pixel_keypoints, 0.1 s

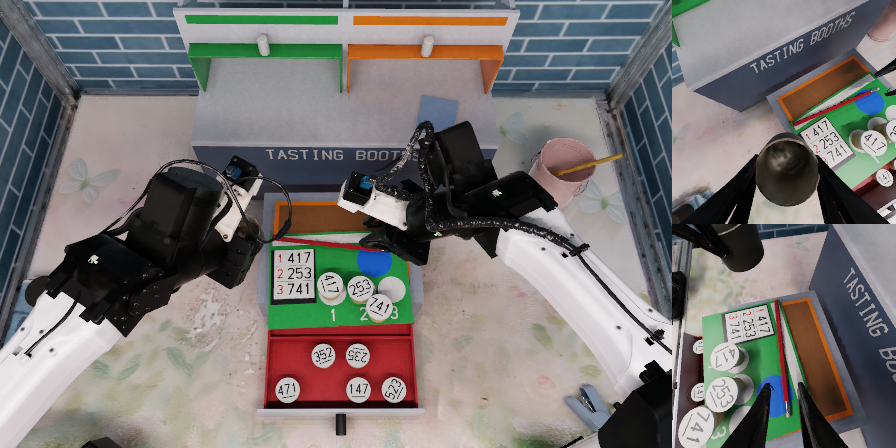R 48 13 745, -66 19 73, 21 -88 42, 28. L -131 15 706, 28 -16 95, 86 47 -18, 55. Camera 867, -1 -45 -89

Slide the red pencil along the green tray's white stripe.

R588481508519533502523493501 L346551498420544496379505497
